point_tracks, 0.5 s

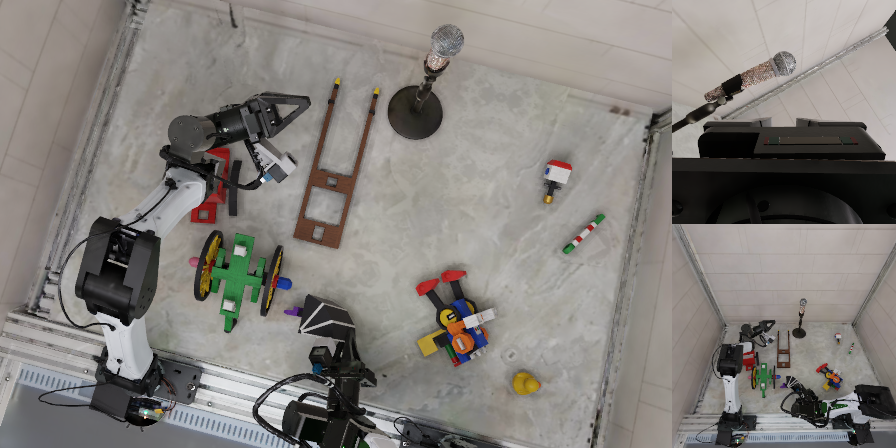R 25 212 1046, 10 -85 51, -89 14 42, 4. L -56 -199 913, 95 -25 -16, -6 37 -93, 20. Camera 1139, 0 -13 -99
0: (342.7, 400.2, 0.985)
1: (354.6, 335.5, 1.041)
2: (343.4, 336.2, 1.051)
10: (234.8, 124.2, 0.932)
11: (300.5, 105.9, 0.894)
12: (303.3, 101.8, 0.932)

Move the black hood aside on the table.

0: (347.6, 401.3, 0.991)
1: (360.9, 336.9, 1.044)
2: (351.7, 337.2, 1.054)
10: (234.6, 124.2, 0.932)
11: (300.3, 105.7, 0.895)
12: (303.0, 101.7, 0.932)
